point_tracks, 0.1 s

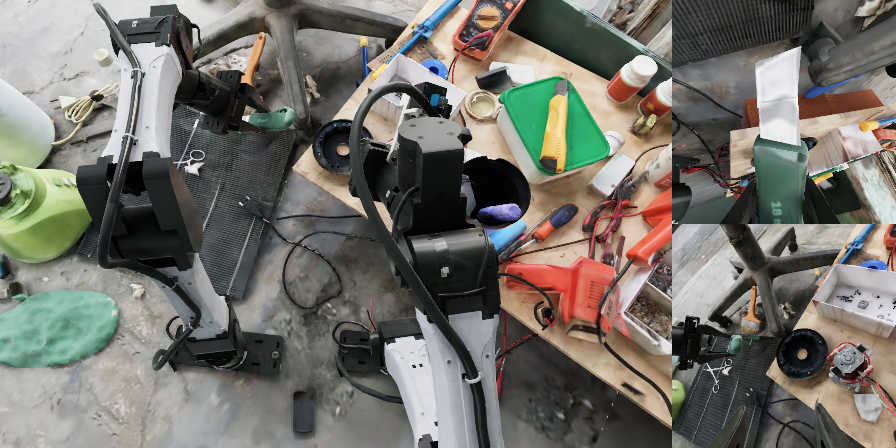R 51 -99 586, -23 -55 80, 92 15 36, 44. L -129 -180 759, 64 18 75, 27 -96 0, 31. Camera 842, 1 -33 -94
0: (406.2, 194.8, 0.490)
1: (352.7, 145.4, 0.574)
2: (395.0, 155.5, 0.598)
10: (202.2, 93.0, 0.669)
11: (266.0, 106.7, 0.759)
12: (258.1, 134.7, 0.759)

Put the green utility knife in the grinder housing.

0: (394.8, 197.3, 0.500)
1: (340.3, 146.4, 0.580)
2: (382.7, 155.8, 0.607)
10: (211.9, 99.8, 0.640)
11: (282.0, 109.6, 0.718)
12: (277.2, 133.5, 0.721)
